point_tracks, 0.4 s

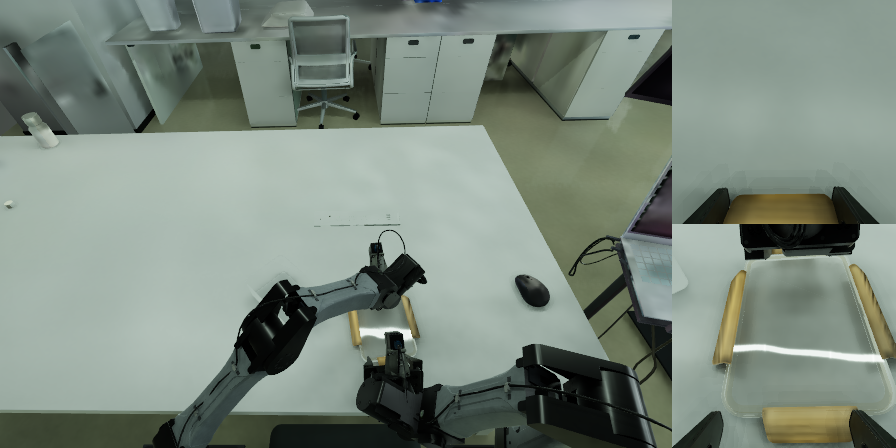R 117 314 775, -9 -23 97, 100 -6 8, 80. L 108 162 939, -4 0 100, 99 -9 4, 64. Camera 817, -3 -69 -72
0: (401.0, 398.1, 0.659)
1: (365.2, 362.0, 0.771)
2: (408.0, 358.1, 0.779)
10: (382.5, 290.3, 0.819)
11: (389.6, 280.4, 0.941)
12: (359.8, 283.4, 0.937)

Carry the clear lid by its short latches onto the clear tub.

0: (405.9, 400.1, 0.667)
1: (371.1, 366.1, 0.782)
2: (413.1, 361.0, 0.787)
10: (382.5, 290.3, 0.819)
11: (388.9, 280.5, 0.941)
12: (360.5, 283.3, 0.937)
